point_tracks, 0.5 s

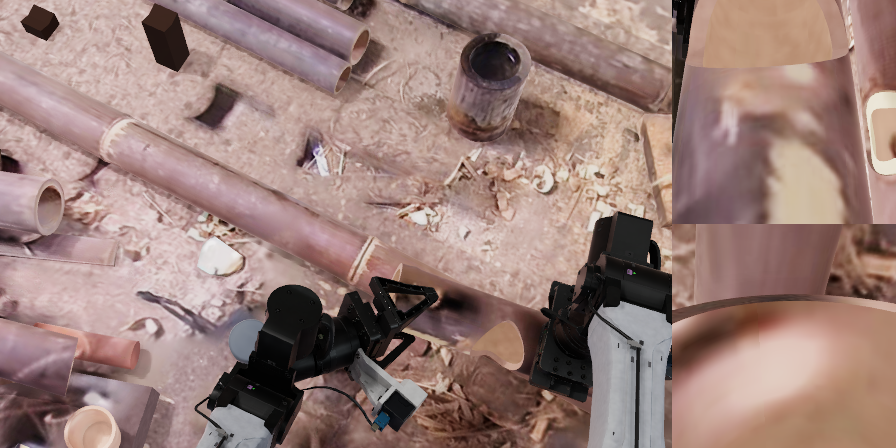R 260 152 965, -6 35 93, -31 88 -35, 80. L 94 111 949, 89 -22 40, -20 60 78, 95. Camera 1099, 0 -37 -93
0: (588.1, 327.6, 0.853)
1: (561.3, 312.2, 0.982)
2: (543.1, 390.4, 0.947)
10: (324.2, 347.0, 0.901)
11: (402.5, 341.4, 0.994)
12: (429.1, 292.4, 0.904)

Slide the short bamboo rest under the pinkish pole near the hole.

0: (588.4, 328.1, 0.850)
1: (556.8, 328.3, 0.973)
2: (546.2, 374.4, 0.952)
10: (328.4, 330.5, 0.906)
11: (406.5, 323.4, 0.998)
12: (432.0, 274.5, 0.907)
